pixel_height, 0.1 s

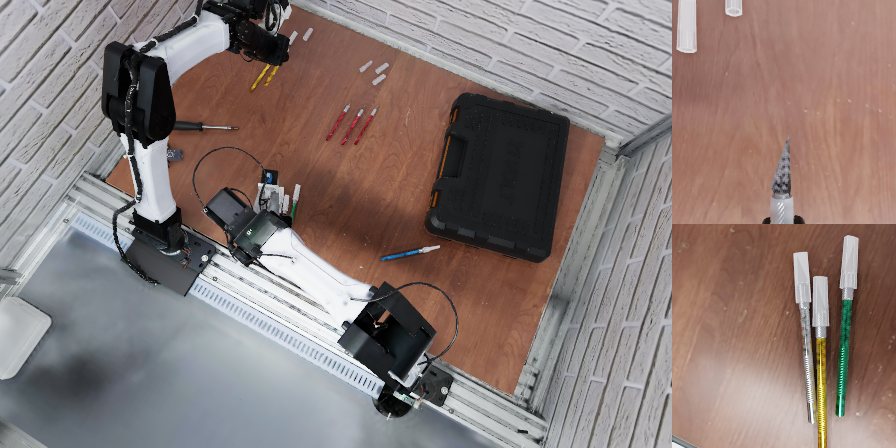R -148 793 213, -8 91 40, 99 12 -8, 27. L -135 811 651, 37 86 36, 87 -19 -44, 7. Camera 908, 0 97 26, 100 0 0

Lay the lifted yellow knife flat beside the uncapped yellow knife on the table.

R275242098500505485501 L273063048502503524493
